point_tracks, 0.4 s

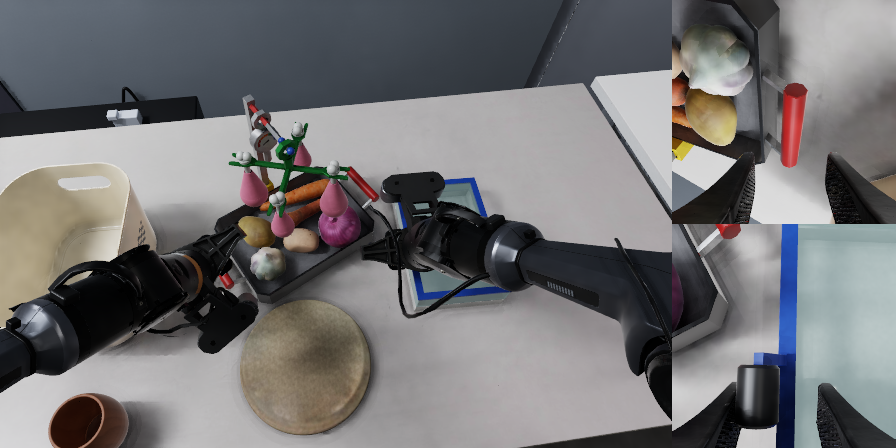R 112 35 658, -4 8 100, 99 -9 5, 40. L -179 62 612, 0 1 100, -76 65 0, 38. Camera 639, 0 -53 -85
0: (431.5, 245.3, 0.539)
1: (390.7, 249.4, 0.657)
2: (430.5, 245.7, 0.660)
10: (176.0, 278.1, 0.492)
11: (191.6, 281.9, 0.612)
12: (223.5, 254.7, 0.612)

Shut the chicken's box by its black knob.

0: (431.6, 245.4, 0.539)
1: (390.2, 249.5, 0.657)
2: (430.9, 245.7, 0.660)
10: (176.8, 279.4, 0.495)
11: (191.4, 283.8, 0.614)
12: (223.7, 256.8, 0.615)
